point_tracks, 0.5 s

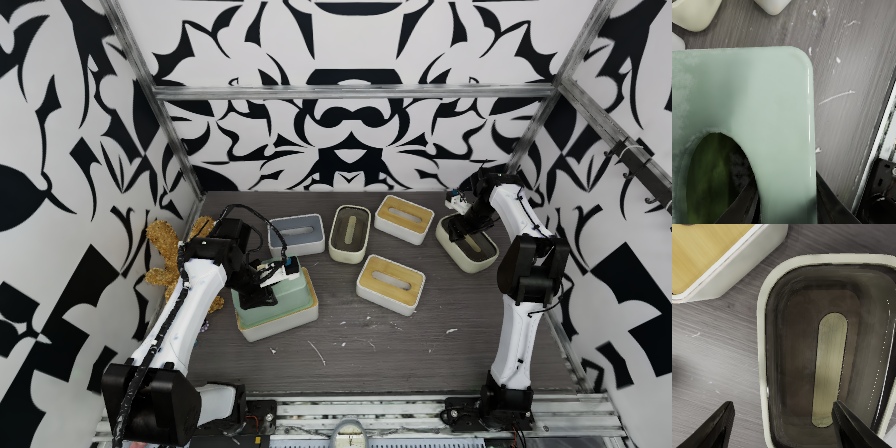R 391 34 985, -6 53 84, 91 -31 26, 74. L -158 174 772, 37 50 79, 30 73 -61, 36. Camera 886, 1 -63 -78
0: (479.3, 213.1, 0.884)
1: (449.7, 239.7, 0.972)
2: (474.1, 230.1, 0.997)
10: (241.3, 277.5, 0.678)
11: (273.2, 305.7, 0.755)
12: (269.1, 285.6, 0.789)

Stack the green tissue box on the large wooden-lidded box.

0: (478.4, 214.8, 0.890)
1: (449.0, 241.1, 0.979)
2: (473.5, 231.4, 1.004)
10: (242.4, 280.3, 0.685)
11: (274.1, 312.3, 0.756)
12: (268.7, 285.7, 0.802)
